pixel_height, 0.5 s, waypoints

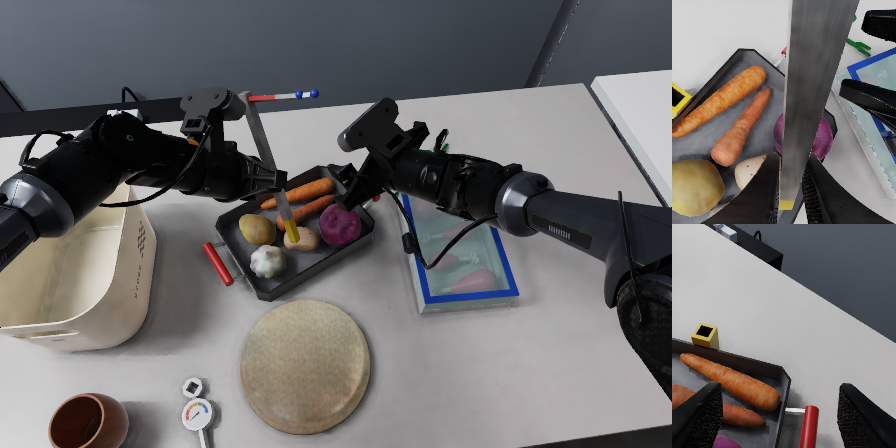R 24 488 424, -56 52 65, 69 -13 71, 63. L -91 472 366, 54 73 42, 83 -40 -38, 12. Camera 639, 0 85 53, 100 0 0

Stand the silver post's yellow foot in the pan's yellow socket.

R320186101484474503499 L255145186531529510488
